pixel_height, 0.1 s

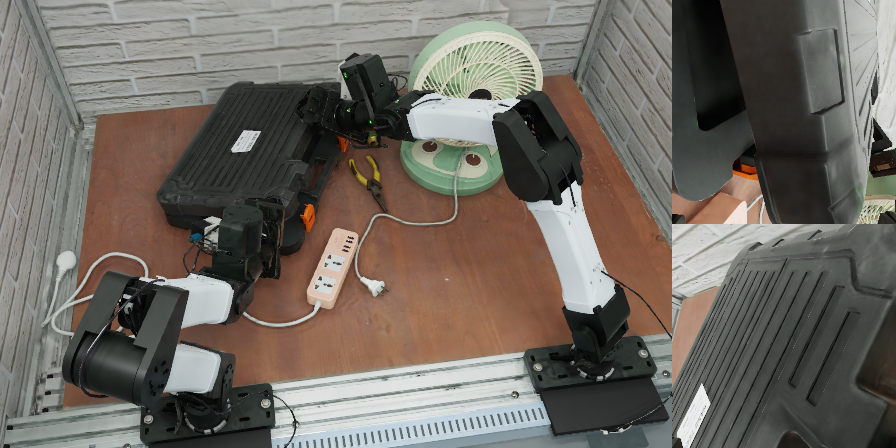R -29 844 959, -59 55 59, 77 60 21, 89. L -106 884 727, 22 42 88, 10 -91 41, 89. Camera 993, 0 77 64, 100 0 0

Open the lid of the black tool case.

R313107179505496507481 L271219121501498499500
